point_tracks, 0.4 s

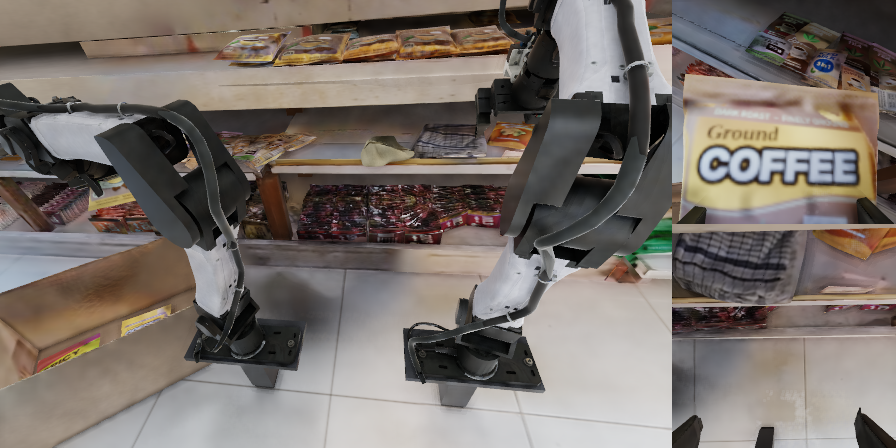R 305 -166 535, 14 35 93, 99 4 -16, 92. L -446 -117 613, -18 -11 98, 93 -35 13, 72. Camera 736, -7 -75 -66
0: (540.2, 77.5, 0.424)
1: (473.9, 131.6, 0.544)
2: (541.4, 130.7, 0.526)
10: (79.5, 160.8, 0.495)
11: (140.7, 159.2, 0.619)
12: (94.6, 174.0, 0.606)

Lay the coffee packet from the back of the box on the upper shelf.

0: (540.2, 77.5, 0.424)
1: (473.8, 131.5, 0.544)
2: (541.3, 130.7, 0.526)
10: (73.9, 102.5, 0.466)
11: (139.5, 101.7, 0.582)
12: (94.0, 114.2, 0.577)
